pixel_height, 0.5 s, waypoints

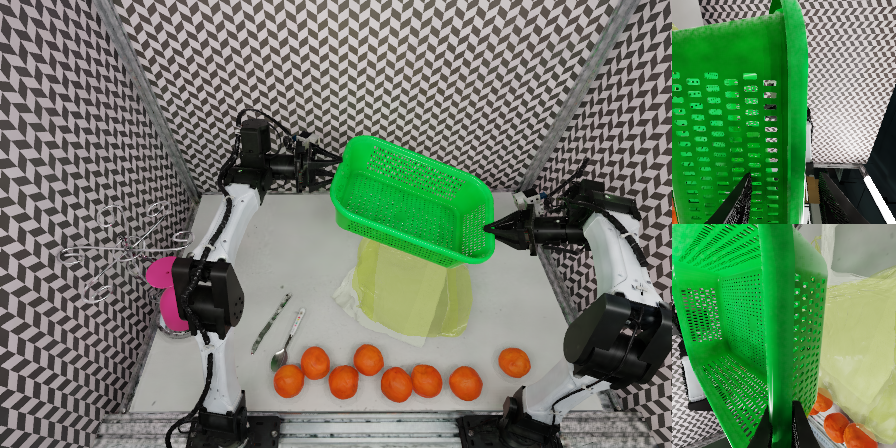R 337 620 476, -81 46 36, 44 89 -12, 11. L -7 525 579, 100 5 0, 5 -100 -1, 48. Camera 903, -1 78 63, 100 1 0

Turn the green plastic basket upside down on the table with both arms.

R490230285500498501493 L343172370499502501473
